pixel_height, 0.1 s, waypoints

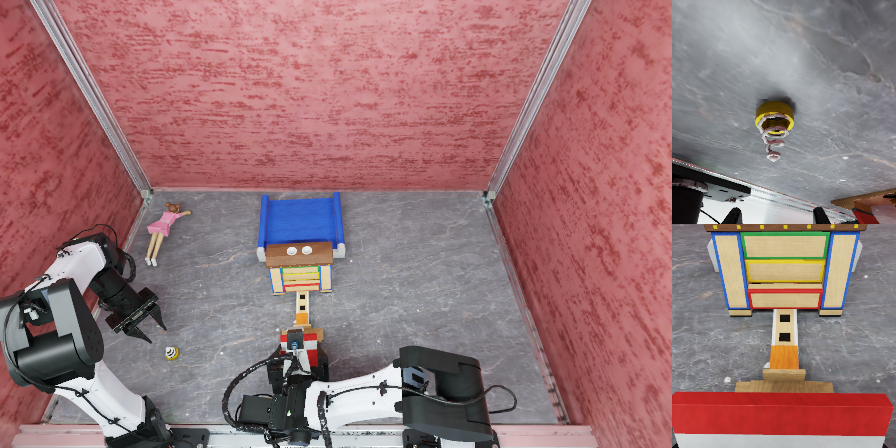R -77 789 298, -5 42 91, 100 0 5, 78. L -411 804 341, 36 89 -27, 62 -1 78, 35. Camera 893, 0 77 64, 100 0 0

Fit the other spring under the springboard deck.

R299349103499500500497 L158339072501502502501
